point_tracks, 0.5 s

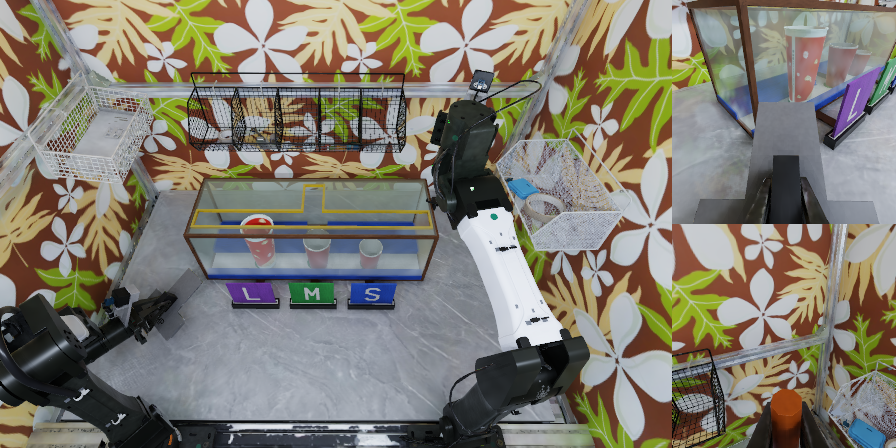R 255 -214 673, 40 -71 58, 92 32 -24, 17. L -421 191 873, 67 -46 58, 74 52 -44, 16. Camera 895, 0 -63 -77
0: (458.8, 147.3, 0.603)
1: (461.5, 107.9, 0.678)
2: (481.2, 112.7, 0.669)
10: (113.0, 333.7, 0.803)
11: (167.6, 306.8, 0.865)
12: (159.9, 297.7, 0.881)

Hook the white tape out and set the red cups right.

0: (477.9, 138.6, 0.632)
1: (497.3, 104.7, 0.695)
2: (507.3, 108.5, 0.688)
10: (113.1, 333.7, 0.803)
11: (166.0, 304.8, 0.869)
12: (161.7, 299.8, 0.878)
